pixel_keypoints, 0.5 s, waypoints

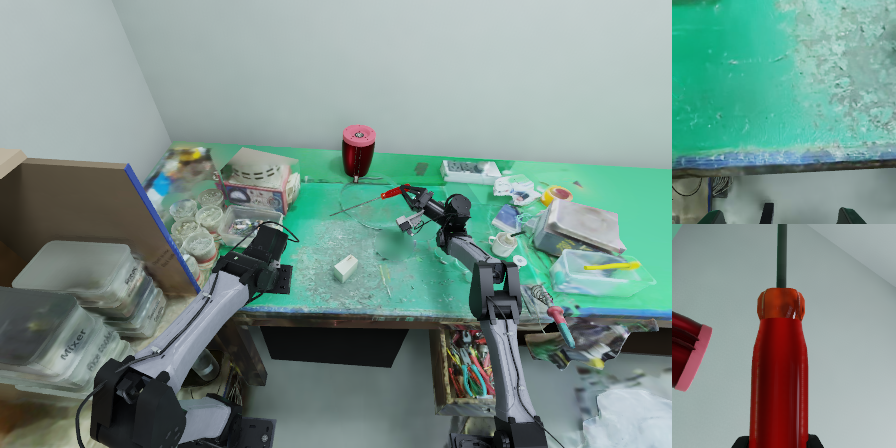R 219 -110 1006, -77 -58 27, -17 -22 -96, 25. L -156 142 793, 1 22 98, 100 7 -3, 54. Camera 868, 3 -67 -74

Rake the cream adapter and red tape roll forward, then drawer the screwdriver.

R625483469614435470613430495 L429579500455584500425581500
